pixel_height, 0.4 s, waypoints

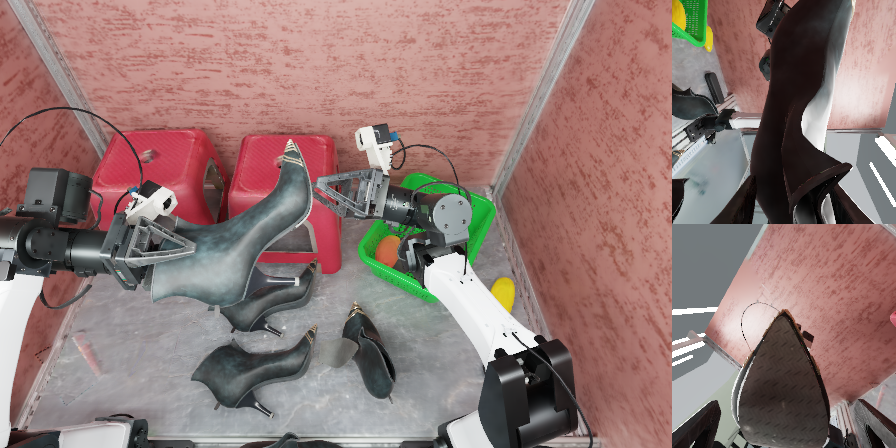R -21 418 410, -96 -29 2, -22 76 61, 94. L -193 440 297, 99 12 1, 12 -99 -9, 49. Camera 891, 1 78 63, 100 -1 0

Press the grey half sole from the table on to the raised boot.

R320189472503498499501 L189257450500500500457
